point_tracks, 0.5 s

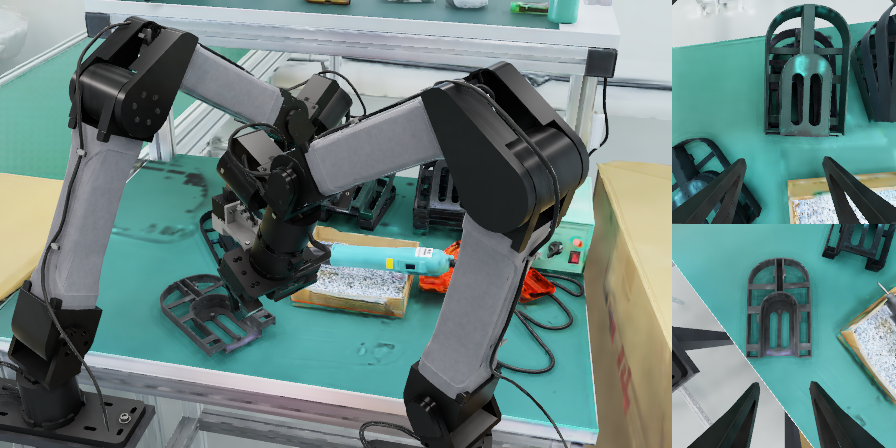R -98 95 993, -29 60 75, 77 -32 55, 55. L -23 -38 1261, 18 41 90, 95 18 -27, 84. Camera 664, 0 -87 -50
0: (280.2, 244.6, 0.903)
1: (232.0, 312.1, 0.972)
2: (281.9, 289.4, 1.014)
10: (305.2, 163.8, 1.153)
11: (352.7, 205.6, 1.247)
12: (290.6, 194.0, 1.275)

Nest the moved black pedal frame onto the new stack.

0: (280.2, 244.5, 0.903)
1: (232.0, 312.1, 0.972)
2: (282.0, 289.4, 1.014)
10: (251.9, 161.9, 1.106)
11: (278.4, 205.0, 1.220)
12: (211.5, 216.7, 1.188)
